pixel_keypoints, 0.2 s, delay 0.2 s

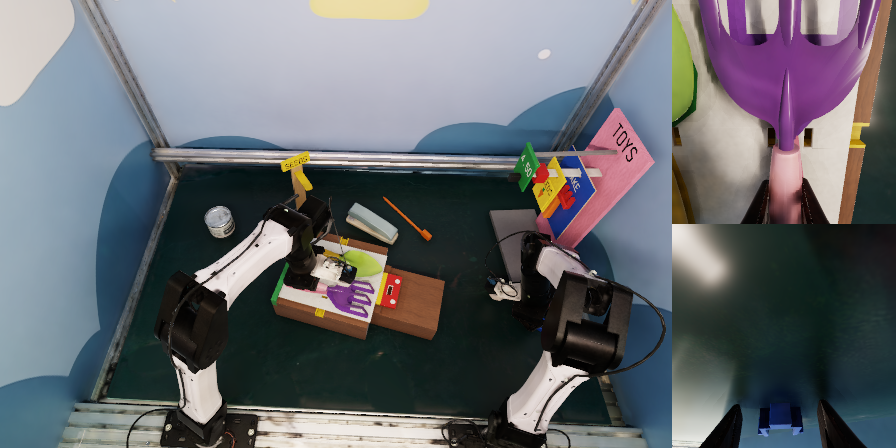R 489 232 980, 31 70 64, 60 -67 44, 51. L -54 139 936, 17 59 79, -27 80 -53, 22. Camera 963, -1 -56 -83

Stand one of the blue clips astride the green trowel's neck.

R697597500690659498703622502 L465548498475597501479580495
